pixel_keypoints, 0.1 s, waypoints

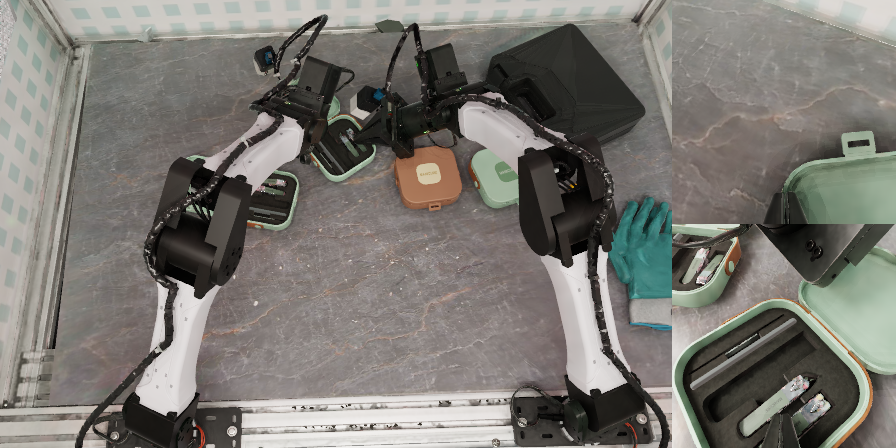R 45 -153 977, -83 20 52, 1 -93 37, 0. L -111 -217 997, -38 -35 86, 87 -45 20, 3. Camera 880, -2 -37 -93

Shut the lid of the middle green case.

R585347510527384514528370514 L471357496446308473437314473
